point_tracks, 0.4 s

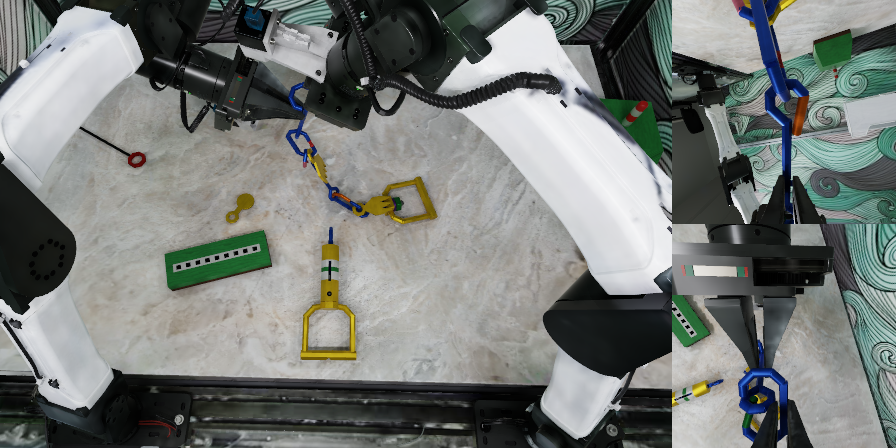R -18 -159 506, -37 -6 93, 30 -95 6, 6. L -52 -144 552, 92 31 24, 28 -95 17, 6. Camera 698, -2 -42 -91
0: (365.3, 57.2, 0.395)
1: (317.7, 98.2, 0.506)
2: (324.4, 77.8, 0.507)
10: (201.6, 74.2, 0.524)
11: (298.0, 102.0, 0.554)
12: (292.2, 120.2, 0.550)

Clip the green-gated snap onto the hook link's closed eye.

0: (363.2, 59.0, 0.399)
1: (317.9, 98.4, 0.510)
2: (323.0, 82.6, 0.512)
10: (200.9, 75.6, 0.524)
11: (296.7, 104.8, 0.555)
12: (292.3, 118.9, 0.551)
